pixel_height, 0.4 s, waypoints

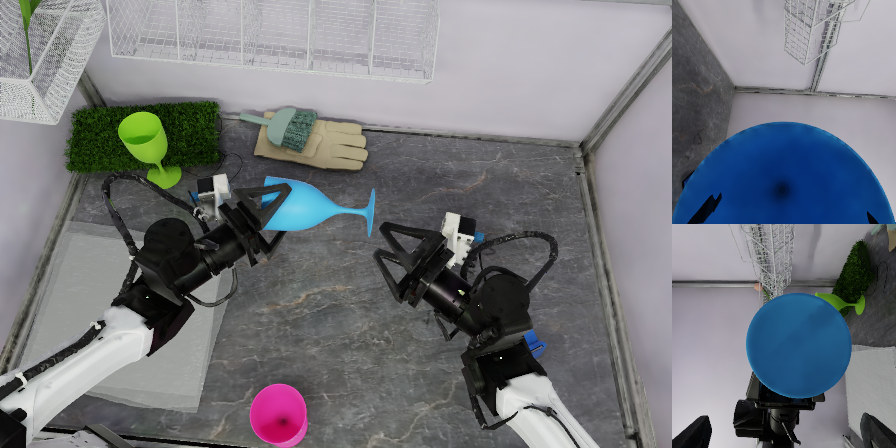R 86 637 303, -75 -1 66, 0 100 1, 90. L -67 640 366, 77 3 63, 1 -100 3, 79. Camera 913, 2 88 47, 100 -2 0

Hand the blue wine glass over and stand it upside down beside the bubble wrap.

R384242277499500500501 L283207277501500499488
